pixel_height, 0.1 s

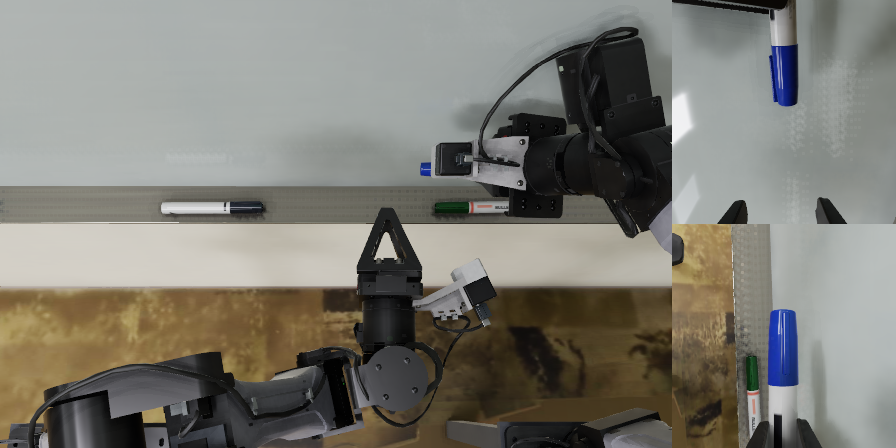R 173 614 254, -41 86 31, 3 -32 95, 16. L 64 630 193, 2 -2 100, 4 100 2, 41. Camera 787, 1 96 29, 100 -1 0

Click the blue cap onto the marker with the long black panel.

R458182146510497502484 L354232160500499496501
